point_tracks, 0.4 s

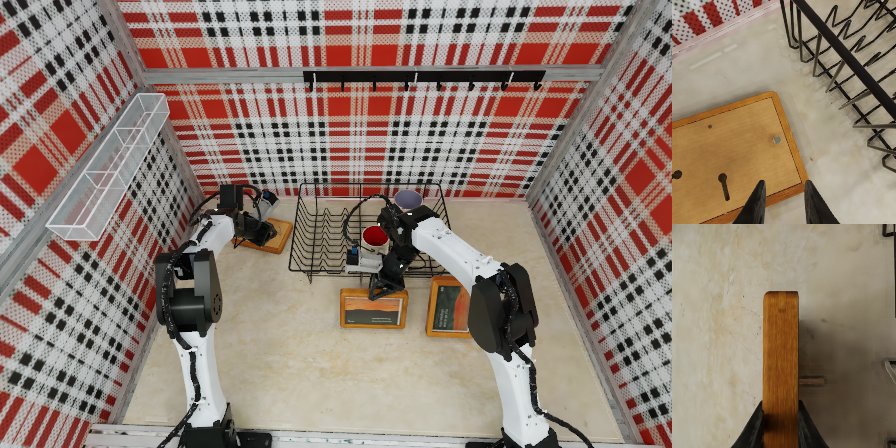R 92 174 862, -45 76 48, 5 -51 86, 21. L -196 23 1031, 41 12 91, 81 42 -42, 29. Camera 887, -2 -64 -77
0: (398.5, 259.6, 0.805)
1: (373.2, 299.2, 0.845)
2: (372.4, 288.0, 0.880)
10: (244.4, 227.5, 0.922)
11: (276.4, 235.3, 1.021)
12: (264.5, 228.3, 1.041)

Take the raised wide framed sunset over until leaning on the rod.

0: (398.6, 261.2, 0.807)
1: (373.6, 298.6, 0.853)
2: (373.3, 293.3, 0.870)
10: (244.6, 225.8, 0.925)
11: (276.4, 233.1, 1.025)
12: (264.2, 225.6, 1.045)
